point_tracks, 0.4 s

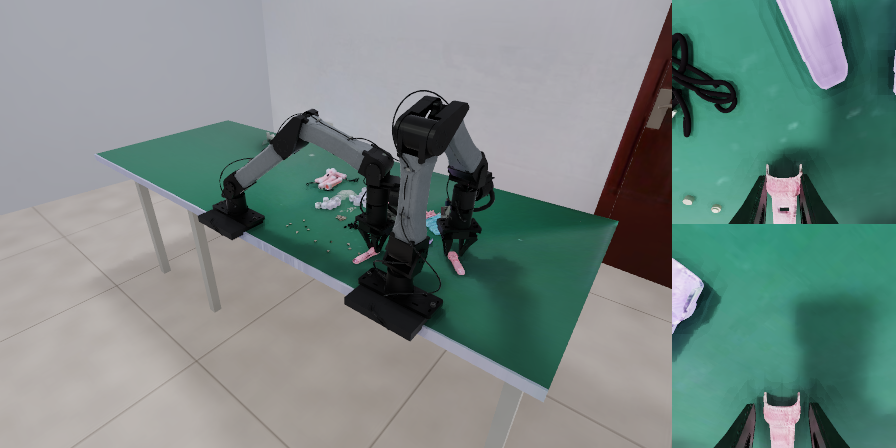R 321 76 1056, 0 87 49, 100 -2 5, 39. L 108 65 1081, 1 87 50, 66 37 -65, 24. Camera 618, -1 -86 -50
0: (460.9, 212.8, 0.996)
1: (443.1, 252.0, 1.054)
2: (464.3, 251.4, 1.057)
10: (376.7, 209.0, 1.022)
11: (380.6, 250.3, 1.067)
12: (369.1, 243.9, 1.096)

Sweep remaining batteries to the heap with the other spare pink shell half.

0: (460.9, 212.8, 0.996)
1: (443.3, 252.0, 1.054)
2: (464.1, 251.5, 1.057)
10: (368.1, 201.9, 1.047)
11: (371.3, 241.3, 1.099)
12: (362.8, 236.6, 1.120)
